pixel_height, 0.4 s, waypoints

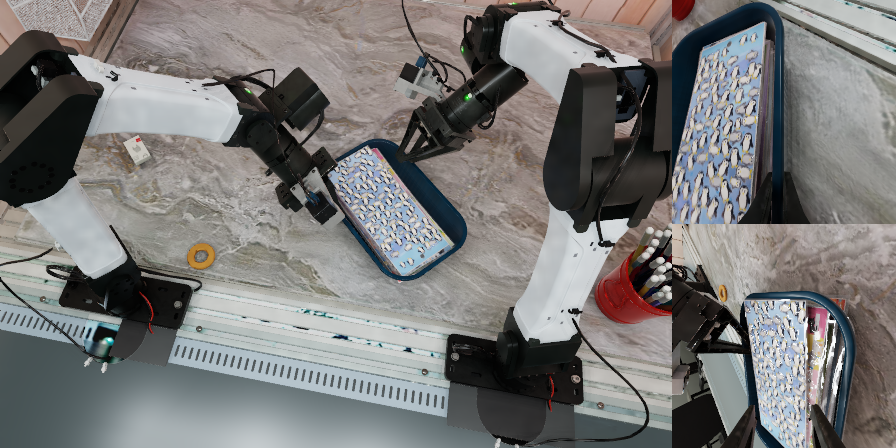R 117 611 406, -66 70 -27, 58 71 40, 39. L 4 663 333, 61 71 -35, -76 39 -53, 7. Camera 725, 0 91 42, 100 0 0

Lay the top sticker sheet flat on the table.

R401163094495492494501 L335212055501496503493
